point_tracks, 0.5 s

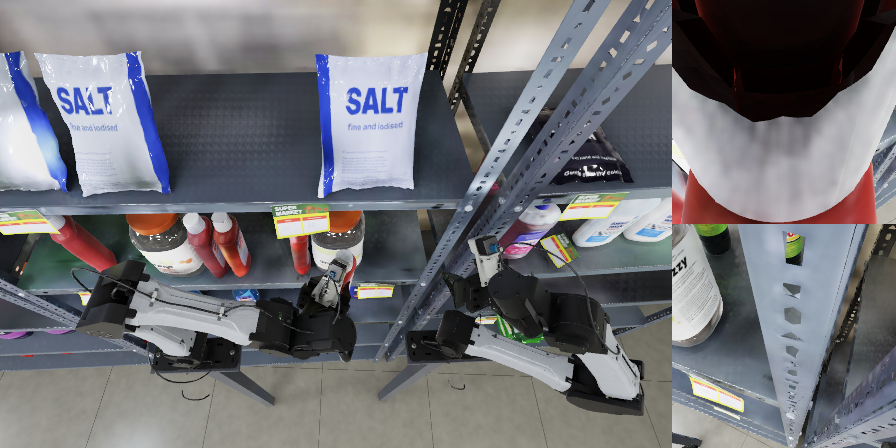R 270 98 758, -34 -36 87, 92 -32 23, 80. L 4 124 775, 38 -49 79, 89 41 -17, 44. Camera 1302, 2 -52 -86
0: (505.0, 300.6, 0.654)
1: (442.5, 278.2, 0.746)
2: (482.1, 261.8, 0.769)
10: (314.0, 319.6, 0.680)
11: (350.8, 287.6, 0.769)
12: (324.6, 274.7, 0.780)

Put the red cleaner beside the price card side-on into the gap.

0: (505.0, 300.6, 0.654)
1: (442.6, 278.2, 0.747)
2: (481.9, 261.9, 0.769)
10: (272.7, 327.6, 0.657)
11: (300.9, 280.4, 0.742)
12: (291.9, 278.0, 0.745)
